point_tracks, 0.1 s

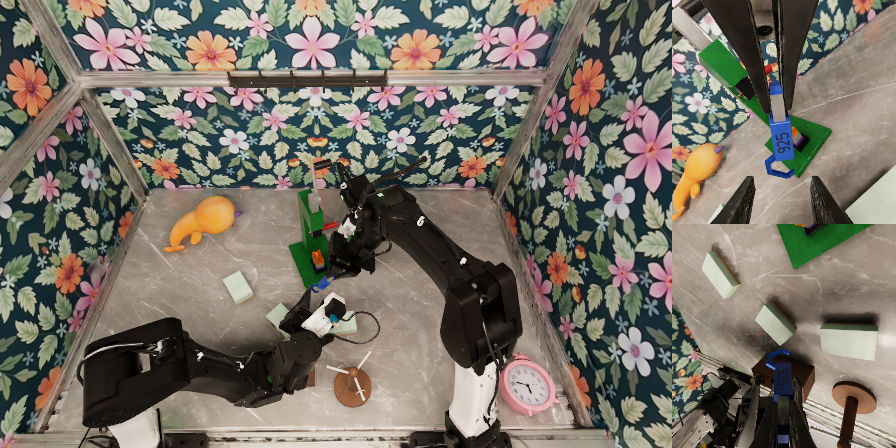R -7 109 816, -51 62 60, 86 40 32, 8. L -45 166 827, 19 -65 73, 78 55 29, 40. Camera 885, -1 -64 -77
0: (363.1, 241.7, 0.744)
1: (327.1, 271.8, 0.811)
2: (338.0, 276.3, 0.820)
10: (301.8, 347.9, 0.739)
11: (326.6, 305.9, 0.836)
12: (304.8, 292.3, 0.818)

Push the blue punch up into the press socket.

0: (360.2, 239.6, 0.751)
1: (325.4, 270.1, 0.818)
2: (333.1, 273.6, 0.824)
10: (309.4, 346.4, 0.736)
11: (329.3, 299.2, 0.828)
12: (305.6, 289.0, 0.807)
